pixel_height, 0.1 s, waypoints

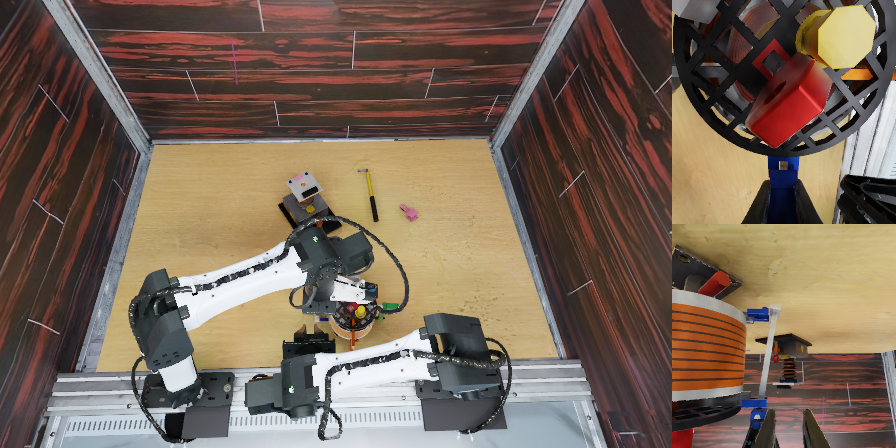R -42 798 203, -3 65 76, -100 0 -4, 18. L -21 780 258, 1 100 1, -3 1 -100, 17. Camera 936, 1 86 50, 100 -1 0

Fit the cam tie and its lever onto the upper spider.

R311330137500500501501 L322302156500500500483
